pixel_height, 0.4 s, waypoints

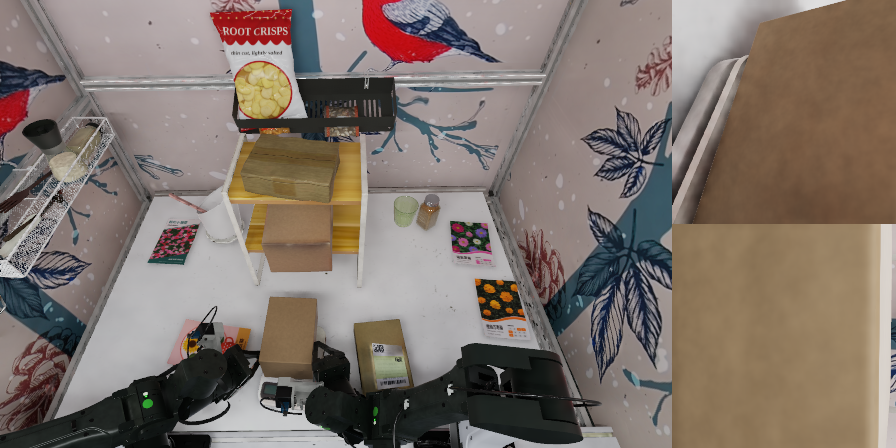R -46 777 294, -42 37 83, 3 -90 43, 46. L -175 779 294, 51 57 64, 58 -78 23, 0. Camera 876, -1 76 65, 100 1 0

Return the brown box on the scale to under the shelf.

R314352114500492504500 L261348122503504489500
